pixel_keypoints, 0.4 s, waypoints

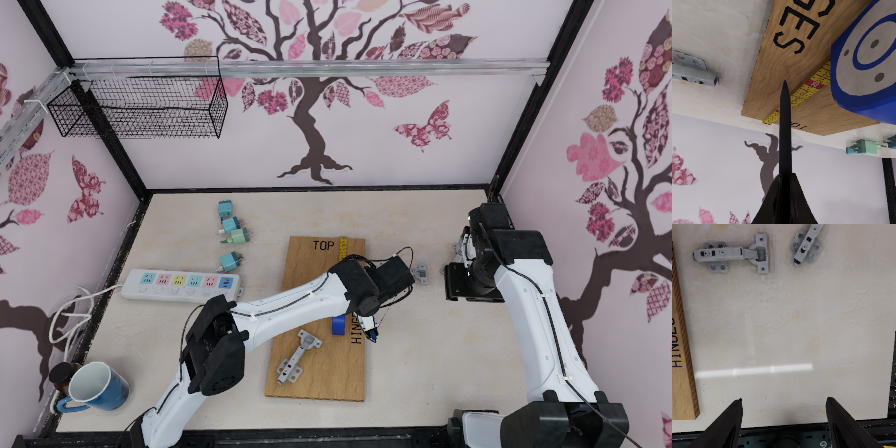R 265 142 762, 2 43 90, 100 4 -5, 62. L 34 134 869, -11 -5 99, -93 35 -9, 8. Camera 883, -1 -63 -77

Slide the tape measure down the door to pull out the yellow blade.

R647576500607601500649604500 L524608519511593516518589516
